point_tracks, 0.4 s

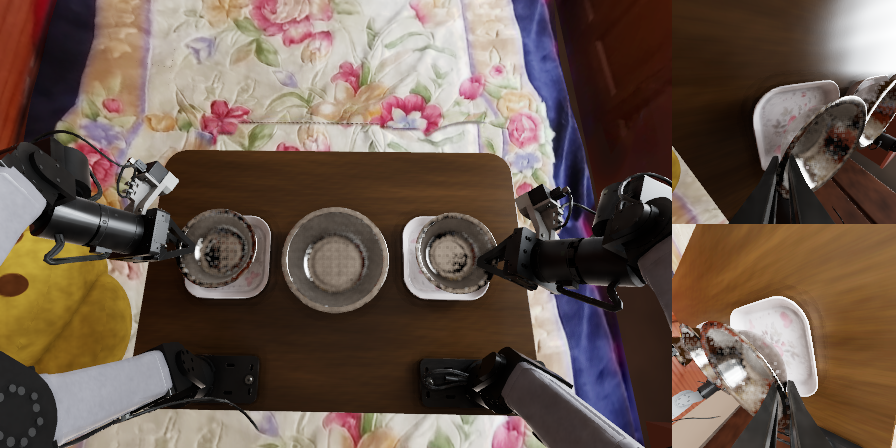R 240 61 548, -48 11 87, 83 37 41, 11. L -244 37 559, 48 26 84, 88 -12 -47, 11. Camera 609, -1 -28 -96
0: (568.4, 261.6, 0.444)
1: (481.4, 259.4, 0.542)
2: (494.1, 265.7, 0.555)
10: (107.4, 228.4, 0.459)
11: (191.0, 246.3, 0.552)
12: (177.9, 248.0, 0.567)

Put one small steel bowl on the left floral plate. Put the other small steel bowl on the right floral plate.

0: (568.4, 261.7, 0.444)
1: (483.8, 260.8, 0.545)
2: (492.1, 264.9, 0.553)
10: (107.4, 229.3, 0.456)
11: (189.7, 247.1, 0.551)
12: (181.4, 248.2, 0.561)
